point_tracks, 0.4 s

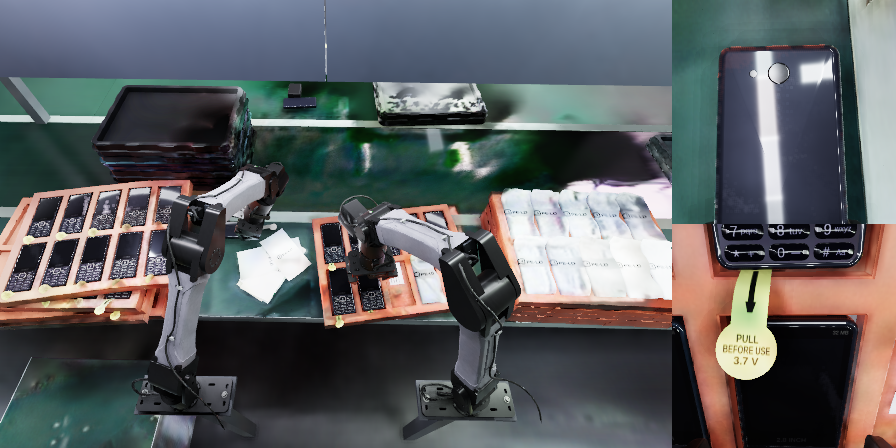R 84 137 935, 0 58 82, 99 -12 8, 72. L -260 15 1054, -45 44 78, 10 -84 53, 56. Camera 903, 0 -57 -82
0: (372.7, 253.7, 0.837)
1: (351.0, 280.1, 0.932)
2: (386.6, 275.5, 0.939)
10: (256.9, 209.5, 0.960)
11: (248.3, 218.1, 1.074)
12: (242.3, 240.5, 1.034)

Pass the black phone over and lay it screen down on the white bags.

0: (373.0, 254.9, 0.839)
1: (352.0, 281.6, 0.934)
2: (388.1, 276.9, 0.939)
10: (254.6, 214.2, 0.973)
11: (242.4, 226.5, 1.076)
12: (238.3, 243.3, 1.043)
